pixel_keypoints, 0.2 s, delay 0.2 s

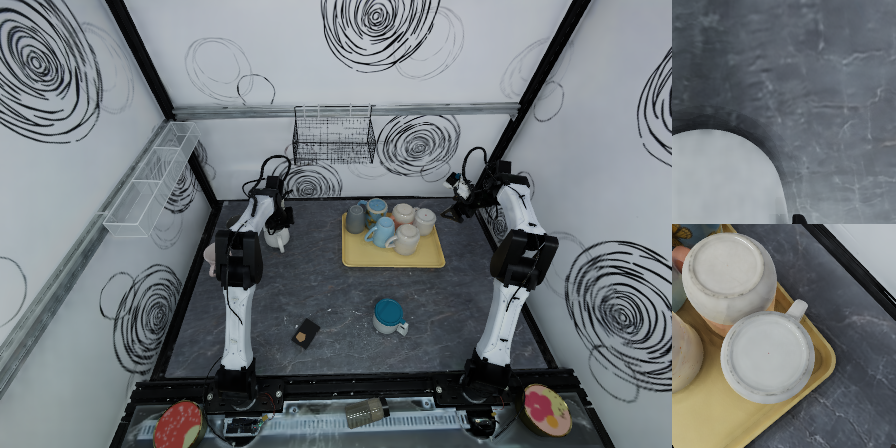R 406 -62 976, -48 15 87, 63 -64 45, 94. L -195 6 1049, 9 34 94, 98 -20 -2, 11. Camera 875, 0 -65 -76

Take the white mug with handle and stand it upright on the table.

R642469510604497500619468512 L440487500453505499447507499
